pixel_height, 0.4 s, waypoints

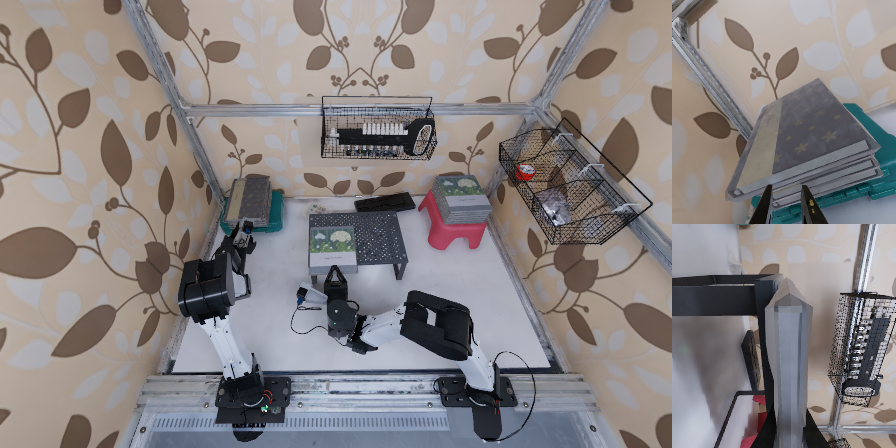R -12 744 425, -6 0 100, 0 -100 0, 12. L -336 736 597, -10 -2 100, 85 52 9, 19. Camera 887, -1 77 63, 100 1 0

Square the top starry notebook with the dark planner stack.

R334269153500498500488 L243229134492500497499
